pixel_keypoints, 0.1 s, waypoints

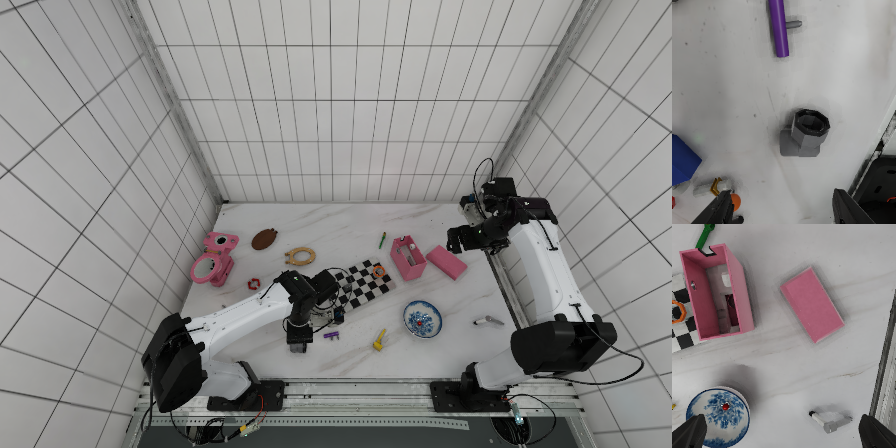R 365 59 764, -4 35 94, 99 -10 8, 93. L -101 296 766, -9 62 78, 10 78 -61, 62. Camera 882, 0 -64 -76

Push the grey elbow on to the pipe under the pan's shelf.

R653511501609535500648528501 L467644506464686507465646502
